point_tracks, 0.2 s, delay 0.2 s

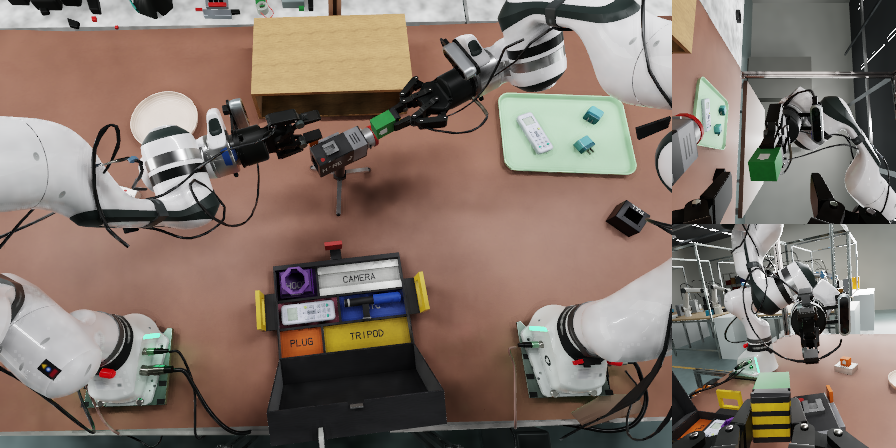R 127 -224 854, -89 46 0, -43 -82 38, 31. L -39 -205 833, 94 -32 10, -1 -32 -95, 65. Camera 1048, 0 -33 -94
0: (445.3, 92.8, 0.854)
1: (401.3, 127.5, 0.845)
2: (389.8, 110.4, 0.864)
10: (261.8, 142.5, 0.821)
11: (316.2, 113.5, 0.793)
12: (318.3, 136.2, 0.873)

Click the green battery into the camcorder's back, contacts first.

0: (422.6, 88.5, 0.862)
1: (376.1, 115.6, 0.846)
2: (371.4, 108.6, 0.852)
10: (261.9, 142.5, 0.821)
11: (316.2, 113.5, 0.793)
12: (318.3, 136.1, 0.873)
